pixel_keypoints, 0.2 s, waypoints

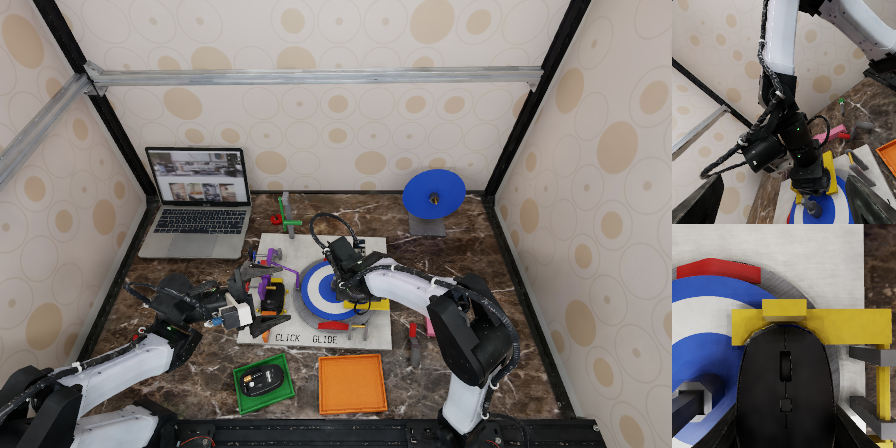R 58 170 927, 6 28 96, 100 2 -7, 61. L -112 139 706, 99 -16 5, 15 98 11, 93. Camera 879, 0 -65 -76

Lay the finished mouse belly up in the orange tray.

R525576454515586457530587462 L402607479468632474456552448
